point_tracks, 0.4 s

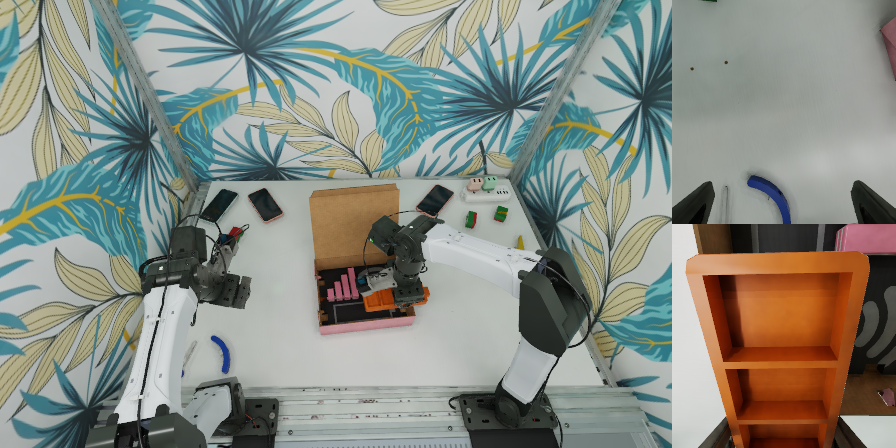R 160 176 828, 2 63 78, -13 -77 62, 57. L -250 152 765, 7 26 96, 98 15 -11, 91. Camera 859, -2 -62 -78
0: (407.1, 269.2, 0.734)
1: (403.8, 308.5, 0.804)
2: (396.1, 280.5, 0.852)
10: (204.3, 285.4, 0.649)
11: (250.8, 293.9, 0.758)
12: (205.4, 285.7, 0.771)

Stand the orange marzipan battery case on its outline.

0: (372.6, 272.4, 0.742)
1: (371.8, 308.9, 0.815)
2: (367.3, 285.0, 0.856)
10: (205.4, 287.1, 0.647)
11: (253.6, 295.2, 0.754)
12: (209.3, 285.6, 0.772)
